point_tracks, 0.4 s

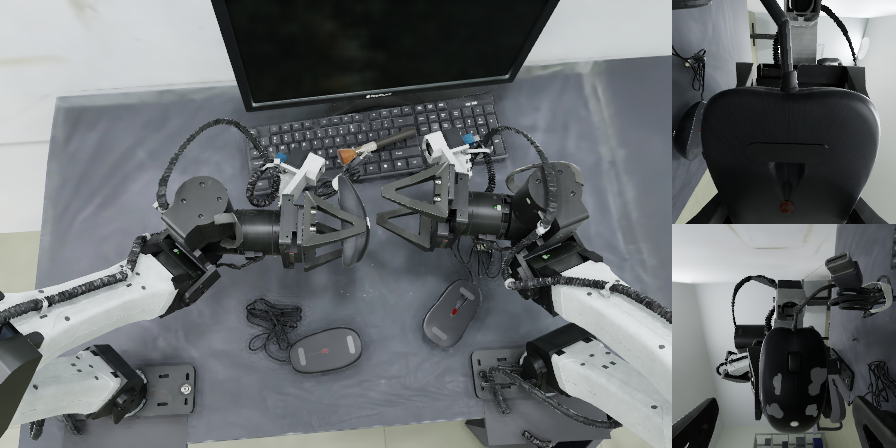R 66 -22 650, -99 -9 4, 1 32 95, 93. L 22 14 646, 100 3 3, 4 -35 -93, 62. Camera 821, 0 -31 -95
0: (485.4, 215.3, 0.644)
1: (392.8, 188.8, 0.596)
2: (385.2, 221.3, 0.703)
10: (256.8, 232.3, 0.643)
11: (356.1, 223.7, 0.608)
12: (351.6, 245.8, 0.684)

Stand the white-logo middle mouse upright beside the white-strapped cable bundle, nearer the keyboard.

0: (485.4, 215.3, 0.644)
1: (392.8, 188.6, 0.596)
2: (385.2, 221.3, 0.704)
10: (255.6, 231.5, 0.637)
11: (354.6, 224.8, 0.605)
12: (352.4, 241.9, 0.670)
